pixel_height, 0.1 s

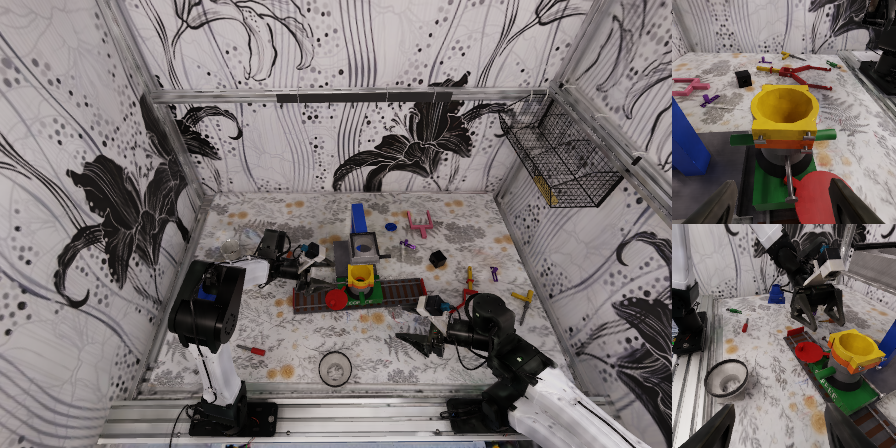R 151 702 292, -90 28 32, 33 0 94, 66. L -22 773 457, 96 29 0, 1 -3 -100, 67. Camera 897, -1 77 64, 100 1 0

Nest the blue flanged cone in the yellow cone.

R405322195500500500501 L331272143503502496501
